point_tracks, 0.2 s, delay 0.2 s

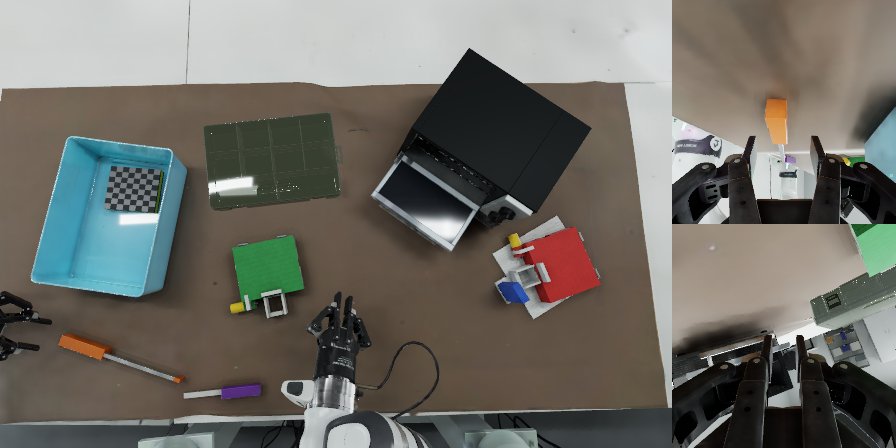R 15 158 757, 12 -74 66, -87 -39 -29, 22. L -627 234 778, 67 37 65, 33 -92 19, 51. Camera 877, 1 -14 -99
0: (336.6, 357.9, 0.678)
1: (352.0, 303.9, 0.763)
2: (334.5, 297.3, 0.751)
10: (-34.7, 323.3, 0.700)
11: (48.0, 318.2, 0.785)
12: (31.9, 350.9, 0.771)

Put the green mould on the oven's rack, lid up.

0: (306.8, 367.0, 0.705)
1: (315.8, 309.7, 0.784)
2: (296.0, 309.6, 0.778)
10: (-34.7, 323.2, 0.700)
11: (48.0, 318.2, 0.784)
12: (31.9, 350.8, 0.771)
